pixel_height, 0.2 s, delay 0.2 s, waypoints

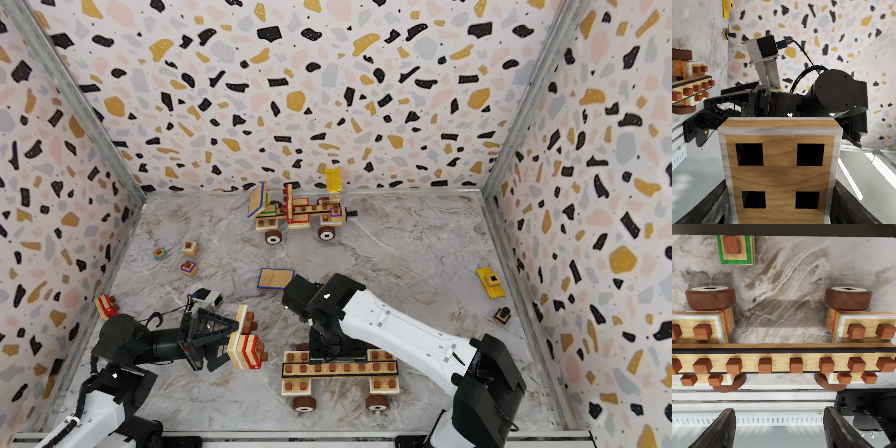R -18 763 273, 0 100 0, 100 0 2, 63. L -203 658 275, 99 -2 10, -4 -99 16, 63. Camera 907, -2 77 63, 100 3 0

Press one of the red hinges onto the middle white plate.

R339360125500499500501 L237337250499500501459
